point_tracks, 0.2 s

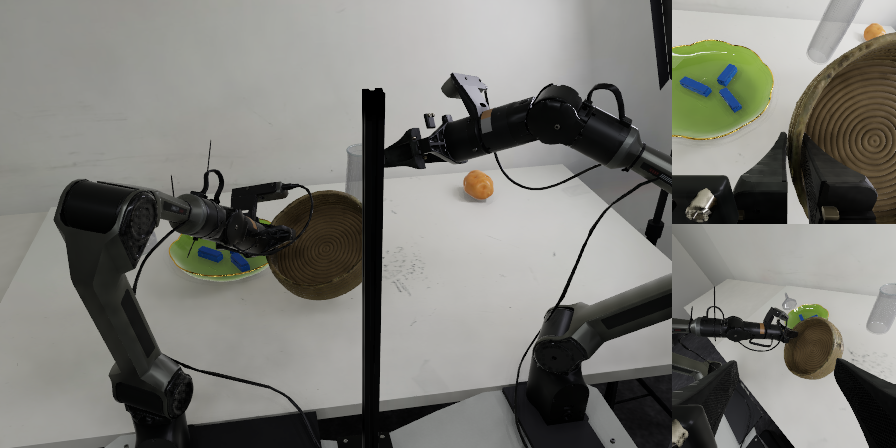R 104 -100 915, -77 18 62, 60 -14 79, 99. L -124 40 1162, 26 19 95, 96 -13 -24, 10. Camera 747, -2 -87 -50
0: (480.9, 133.6, 0.841)
1: (385.0, 157.9, 0.868)
2: (426.5, 153.9, 0.962)
10: (244.1, 234.3, 1.049)
11: (277.6, 244.2, 1.159)
12: (262.4, 246.2, 1.166)

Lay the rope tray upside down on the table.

0: (480.8, 133.7, 0.841)
1: (384.8, 158.0, 0.868)
2: (426.5, 153.9, 0.962)
10: (244.5, 228.1, 1.024)
11: (281.1, 222.9, 1.133)
12: (271.4, 225.1, 1.140)
